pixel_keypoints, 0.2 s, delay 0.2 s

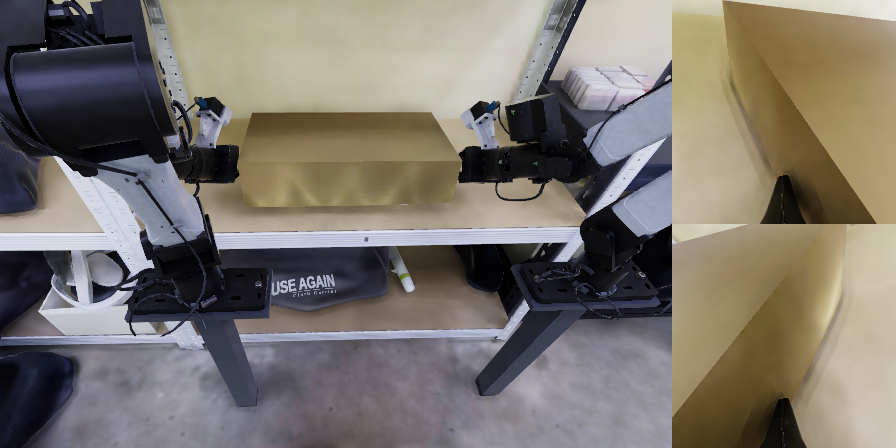R 228 -113 725, -58 -5 81, 81 -5 58, 0. L -185 -113 701, 46 -8 88, 89 6 -46, 0. Camera 970, 3 -69 -72

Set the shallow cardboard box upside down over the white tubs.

R668419519612427524618429522 L357432521407446522400448521
